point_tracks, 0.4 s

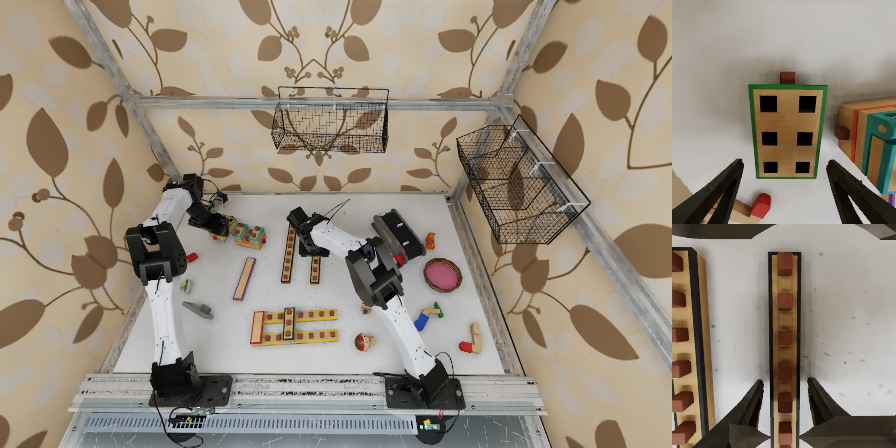R -70 97 1004, 2 31 95, 100 0 -2, 48. L -446 21 1031, 8 48 87, 93 28 -24, 90. Camera 867, 0 -63 -78
0: (313.5, 242.8, 0.890)
1: (307.2, 250.8, 1.005)
2: (325.9, 250.9, 1.003)
10: (200.0, 213.0, 0.926)
11: (228.5, 234.0, 1.018)
12: (204.2, 225.5, 1.044)

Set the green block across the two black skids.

0: (313.5, 242.8, 0.890)
1: (307.2, 250.8, 1.005)
2: (326.0, 250.9, 1.003)
10: (201.5, 215.3, 0.935)
11: (224.9, 234.6, 1.031)
12: (209.6, 229.2, 1.047)
